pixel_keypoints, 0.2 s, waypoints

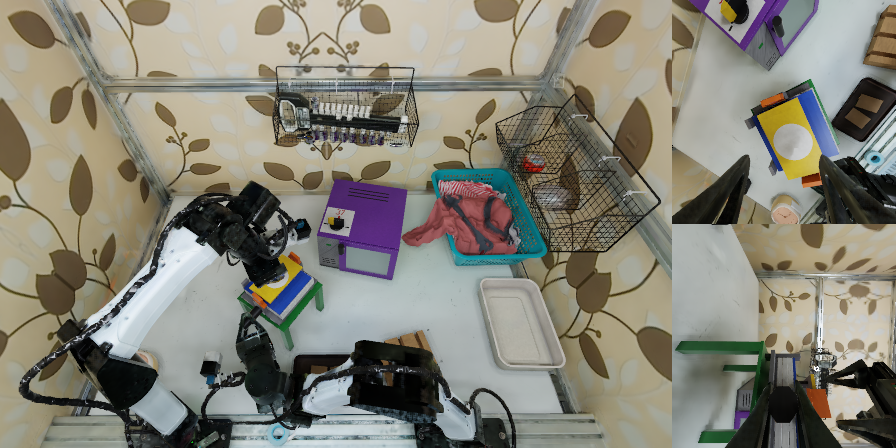R -199 215 789, -40 -71 59, -3 -63 -78, 20. L -139 87 765, 19 38 91, 47 77 -42, 69. Camera 907, -1 -63 -78

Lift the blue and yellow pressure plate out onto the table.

R427718500414647496410638504 L408543492452584492418548494
